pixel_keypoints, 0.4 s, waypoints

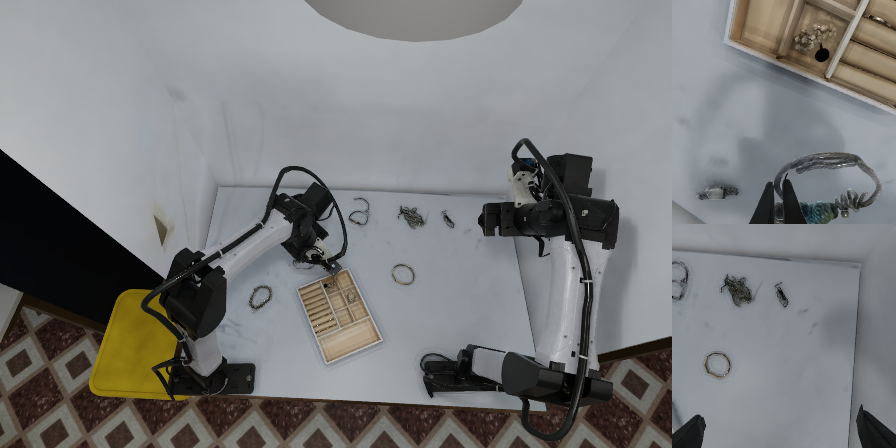R 353 -9 765, -2 0 100, 100 -3 2, 92. L -62 70 965, 14 39 91, -71 68 -18, 4. Camera 980, -1 -47 -88

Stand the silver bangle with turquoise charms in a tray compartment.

R700493500 L460518522490551488493544485
